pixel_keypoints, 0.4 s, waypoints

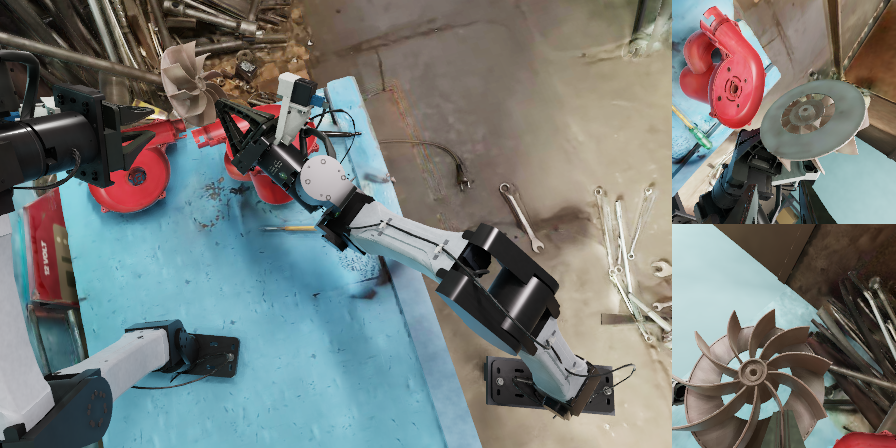R -158 -163 663, -73 -67 -10, 26 -41 88, 4. L -233 -123 575, 46 -36 81, 12 -88 -46, 27. Camera 881, -4 -24 -97

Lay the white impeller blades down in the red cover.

R436412485376310469382306465 L219382443310305441318359443
